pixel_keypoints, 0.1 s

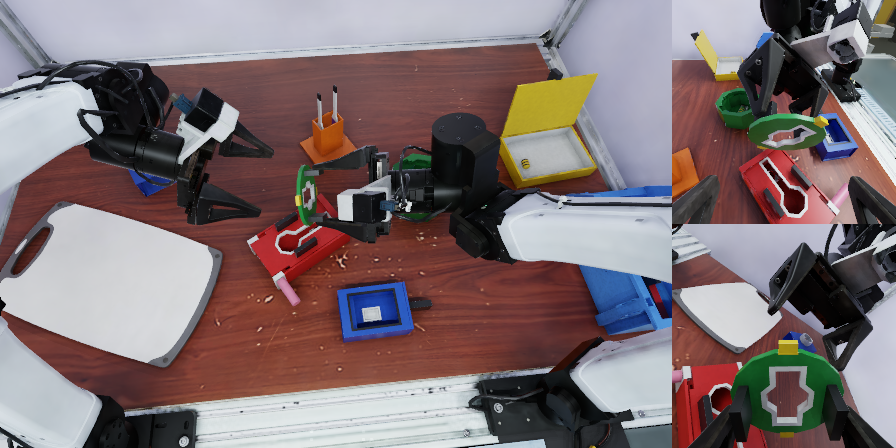R -17 -40 524, -98 2 19, -6 -97 -22, 68. L -104 -58 511, 94 24 24, -8 85 -52, 94. Camera 617, 0 -44 -90

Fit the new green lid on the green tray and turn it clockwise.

R576422483489470494487384514 L328397500414490498430385502
